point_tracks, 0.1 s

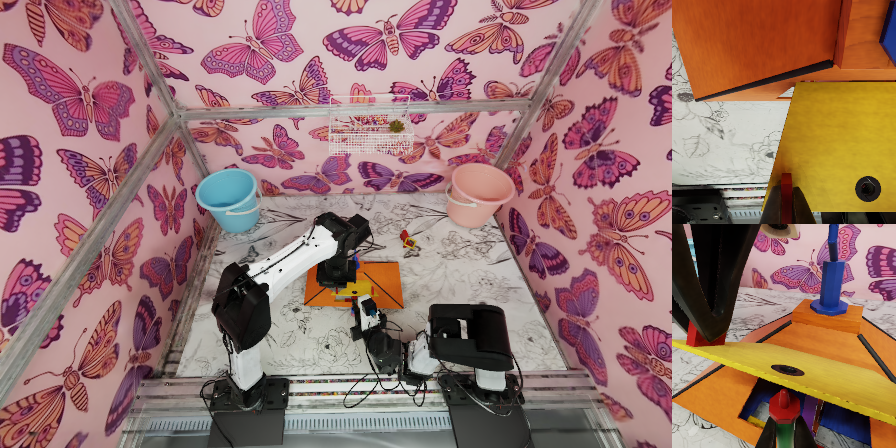R 58 228 805, -38 -63 68, 92 -31 23, 9. L 3 178 779, 1 68 73, 100 2 -4, 6. Camera 872, -2 -63 -78
0: (375.7, 340.5, 0.724)
1: (351.3, 304.5, 0.802)
2: (360.5, 300.8, 0.809)
10: (336.5, 262.8, 0.691)
11: (341.6, 287.7, 0.778)
12: (332.5, 287.4, 0.779)

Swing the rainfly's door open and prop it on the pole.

0: (374.8, 341.4, 0.725)
1: (351.0, 305.0, 0.802)
2: (359.3, 301.5, 0.808)
10: (336.5, 262.8, 0.691)
11: (340.7, 287.6, 0.778)
12: (333.5, 287.4, 0.779)
